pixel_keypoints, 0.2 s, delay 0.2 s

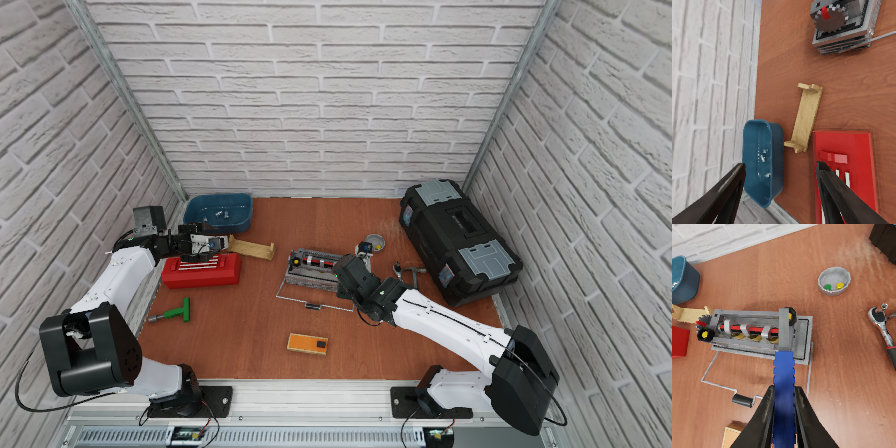R 42 154 811, -15 -5 99, 97 18 16, 19. L -356 45 859, 45 -7 89, 2 100 7, 60. Camera 886, 1 -64 -77

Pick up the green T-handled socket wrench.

R538584529522560522529561520 L328544484361554495360518500
